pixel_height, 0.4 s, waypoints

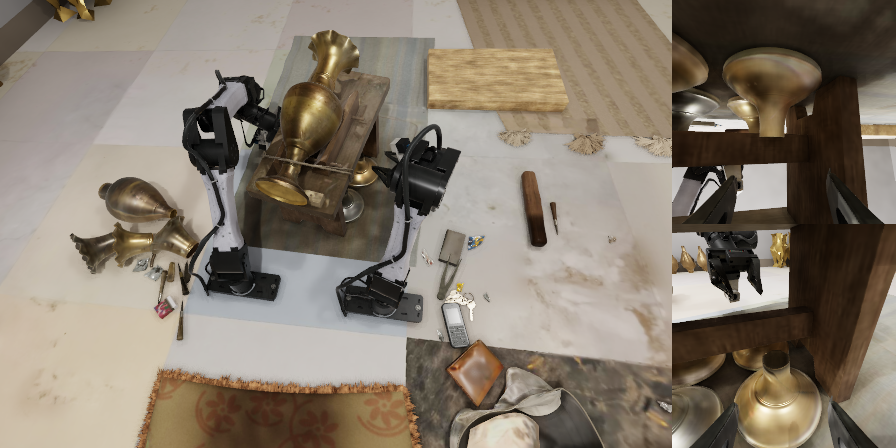R 73 752 642, -75 11 65, 66 1 75, 61. L -183 735 750, 77 64 -3, 3 1 100, 62. Camera 855, -7 86 50, 100 8 0

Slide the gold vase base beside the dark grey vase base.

done
